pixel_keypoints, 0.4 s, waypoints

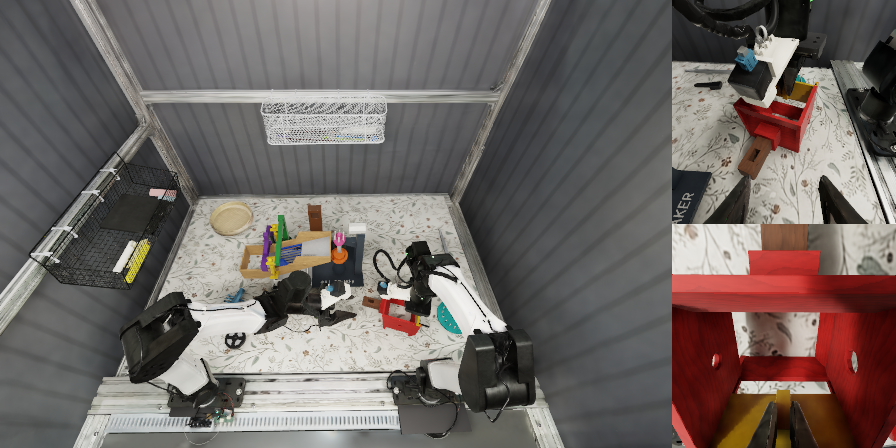R 231 251 825, 0 63 78, 28 -74 60, 10. L 41 233 780, 94 14 32, 9 78 -62, 47. Camera 894, -1 -63 -78

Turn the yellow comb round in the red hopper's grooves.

R587595487577627493578617486 L474619499516638503513608496
